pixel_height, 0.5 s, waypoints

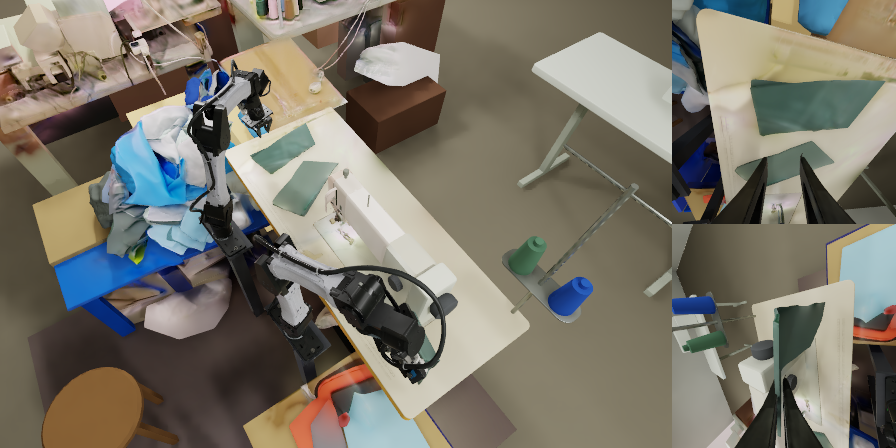R 168 879 301, 57 81 14, -75 58 -31, 3. L -272 1051 1124, 9 99 8, 72 -12 68, 30. Camera 1197, 0 83 56, 100 0 0

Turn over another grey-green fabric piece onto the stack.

R412328318510499499497 L263133146500500500499
